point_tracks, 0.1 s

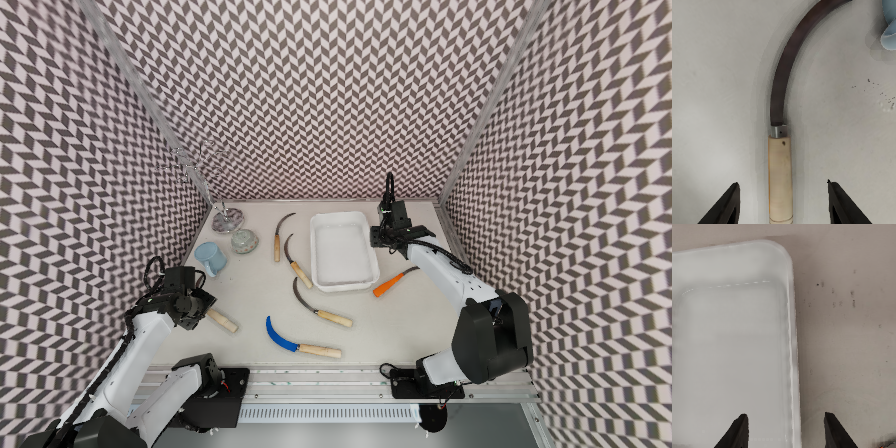R 147 41 766, -14 2 99, 99 -2 14, 42. L -430 272 704, -25 36 90, 48 -76 44, 53. Camera 798, -1 -63 -78
0: (391.3, 237.2, 0.647)
1: (369.2, 236.0, 0.762)
2: (386.3, 235.6, 0.771)
10: (188.9, 307.8, 0.596)
11: (210.6, 298.3, 0.720)
12: (193.6, 319.3, 0.688)

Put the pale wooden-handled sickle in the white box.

0: (391.3, 237.1, 0.647)
1: (368.6, 235.8, 0.760)
2: (385.9, 235.4, 0.770)
10: (200.2, 310.9, 0.631)
11: (217.2, 301.8, 0.754)
12: (202.8, 322.6, 0.721)
